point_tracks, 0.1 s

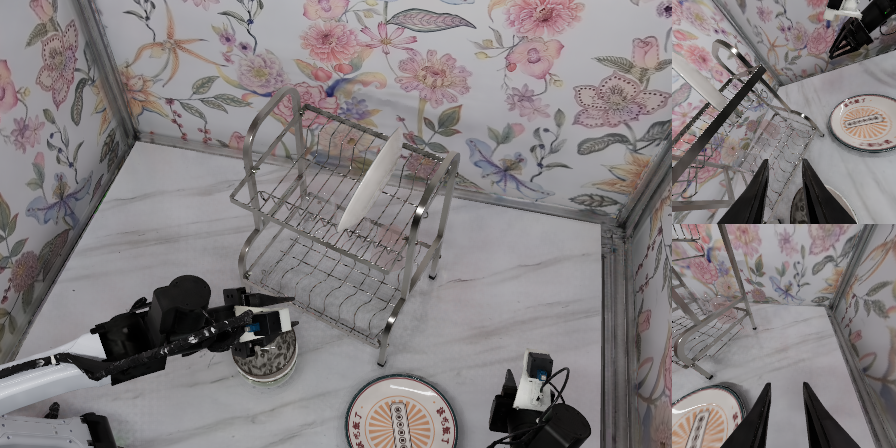R 295 247 1083, 13 -51 85, 99 11 -8, 32. L -74 136 1049, 87 -12 47, 15 99 -3, 33. Camera 1204, 0 -59 -80
0: (529.4, 437.6, 0.981)
1: (504.2, 376.7, 1.085)
2: (537.1, 381.0, 1.081)
10: (213.4, 327.0, 0.993)
11: (290.5, 329.2, 1.048)
12: (285.3, 295.0, 1.050)

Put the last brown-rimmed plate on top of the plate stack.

0: (529.4, 437.5, 0.981)
1: (503.9, 376.6, 1.085)
2: (537.3, 381.0, 1.081)
10: (199.1, 299.0, 0.969)
11: (280.6, 300.1, 1.019)
12: (271.4, 266.2, 1.031)
